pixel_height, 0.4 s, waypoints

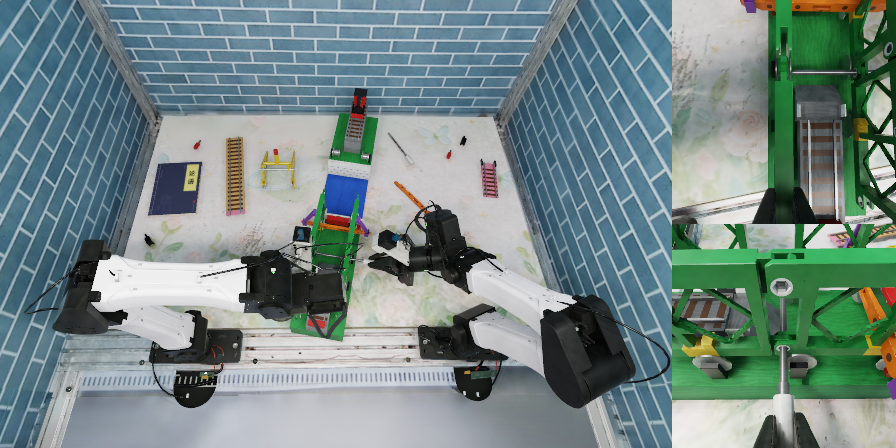R 109 792 346, -85 50 14, 17 1 98, 12. L -55 715 267, 9 86 50, 99 -1 -17, 11. Camera 890, 2 87 49, 100 -2 0

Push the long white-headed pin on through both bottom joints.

R374263098500500500488 L301283169500500503489
